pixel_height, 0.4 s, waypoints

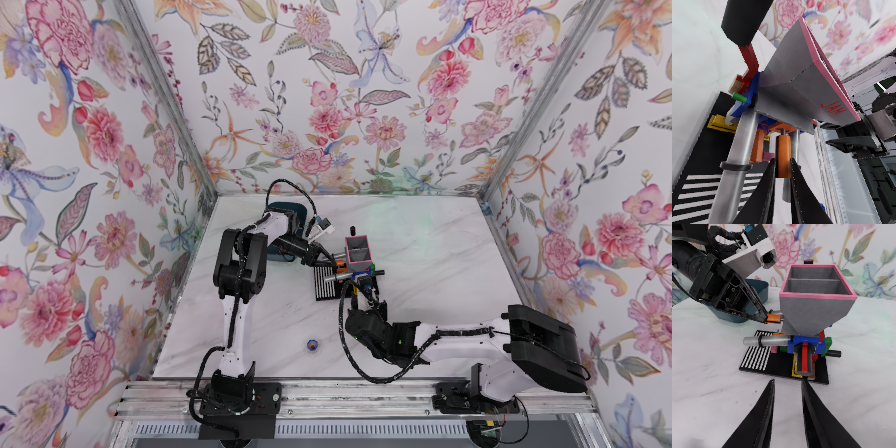R 71 748 356, -23 41 89, 97 0 25, 27. L -6 759 467, 90 35 -28, 4 -69 -72, 16. Camera 882, 1 77 63, 100 -1 0

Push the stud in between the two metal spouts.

R359295133499500501501 L333263122499499500484
